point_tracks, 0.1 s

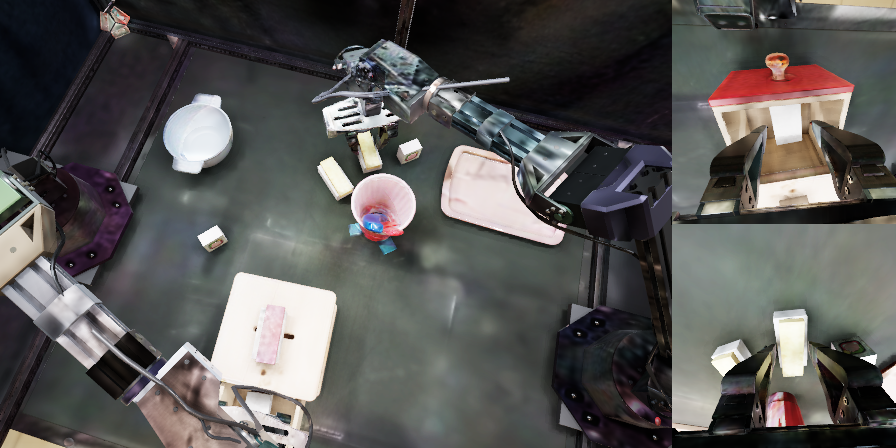R 57 -140 779, 1 35 94, 97 -23 7, 35. L -114 268 587, -9 31 95, -97 -22 -2, 48. Camera 723, 0 -33 -94
0: (371.5, 106.4, 0.667)
1: (352.6, 150.0, 0.777)
2: (382.0, 143.3, 0.781)
10: (242.0, 433.8, 0.473)
11: (228.0, 415.3, 0.586)
12: (276.8, 426.0, 0.587)

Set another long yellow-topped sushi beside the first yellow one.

0: (369.4, 106.1, 0.661)
1: (350.1, 149.6, 0.772)
2: (380.2, 142.9, 0.776)
10: (242.2, 433.9, 0.473)
11: (227.7, 415.2, 0.586)
12: (277.1, 426.1, 0.587)
